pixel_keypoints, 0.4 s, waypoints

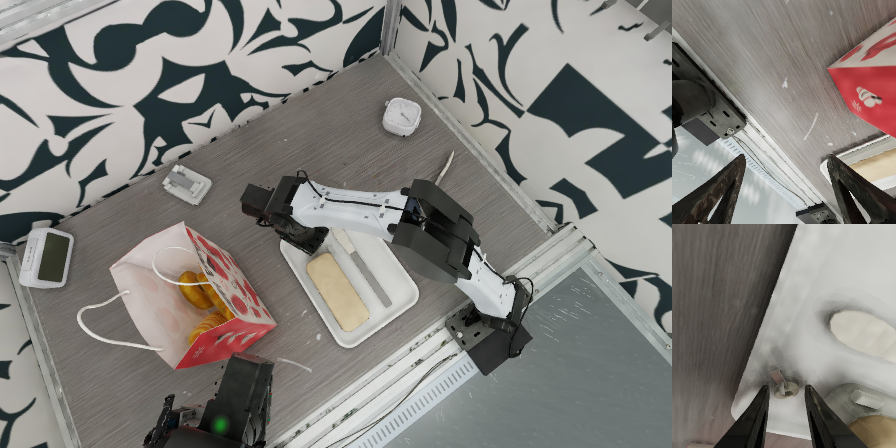R -70 42 755, 4 32 95, 85 49 -20, 37. L -137 319 537, -3 33 94, 1 -94 33, 83. Camera 747, -1 -32 -95

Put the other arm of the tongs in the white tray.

R474477406467497422492518419 L402808501424726502417834499
